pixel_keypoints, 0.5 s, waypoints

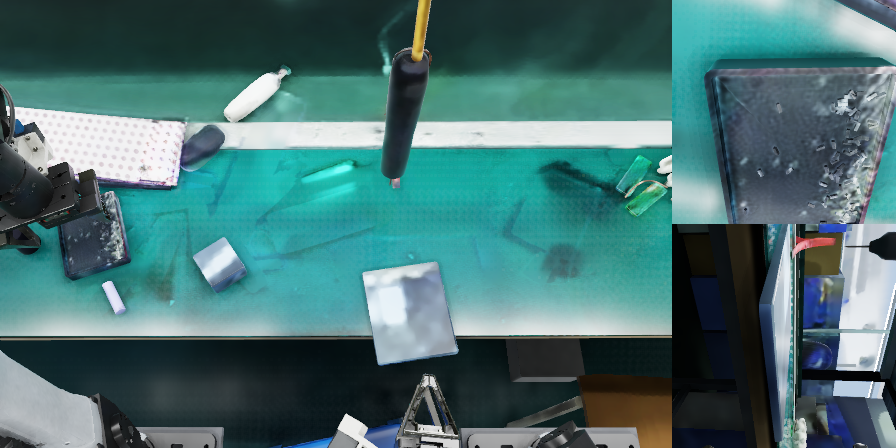R 111 205 683, 9 -88 46, 0 -46 -89, 58. L -349 4 723, 8 41 91, 94 -34 7, 92. Camera 720, -1 -40 -92

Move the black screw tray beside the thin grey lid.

R588885500585756497594738503 L191460548287493539206538547
